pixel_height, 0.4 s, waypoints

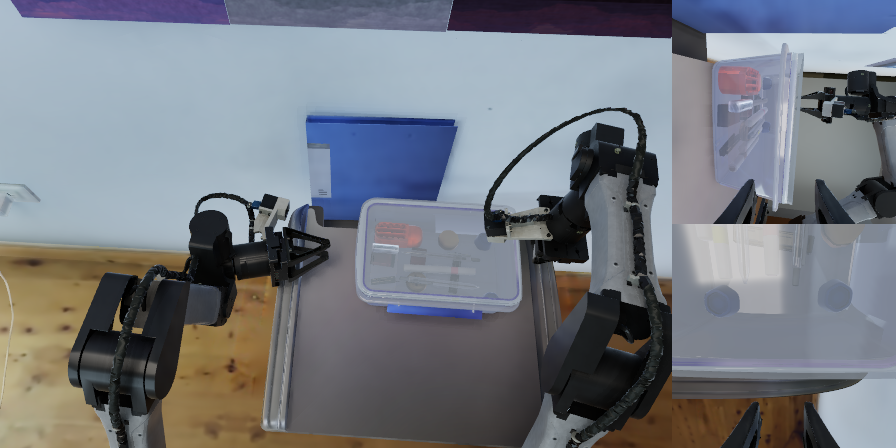R 309 814 344, -10 99 0, 7 1 100, 30. L -38 829 352, 98 9 18, 8 -100 6, 40. Camera 919, -2 90 43, 100 2 0

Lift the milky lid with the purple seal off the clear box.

R538250104500500500501 L327251088503503496499
